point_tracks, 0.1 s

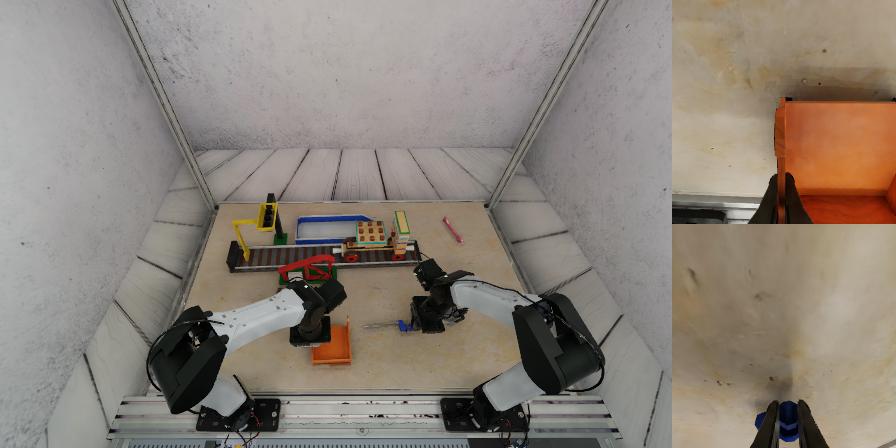R 234 301 869, -23 66 72, 11 75 -65, 14. L -64 322 805, 1 66 75, 100 -4 2, 4. Camera 880, -1 -66 -75
0: (434.4, 307.6, 0.783)
1: (413.7, 320.7, 0.880)
2: (417.0, 331.8, 0.858)
10: (309.4, 323.9, 0.715)
11: (317.0, 341.7, 0.805)
12: (308.3, 342.1, 0.805)

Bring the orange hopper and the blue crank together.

0: (433.4, 308.3, 0.785)
1: (414.1, 323.9, 0.877)
2: (416.1, 330.4, 0.864)
10: (309.3, 324.0, 0.716)
11: (316.3, 341.8, 0.806)
12: (309.0, 342.1, 0.805)
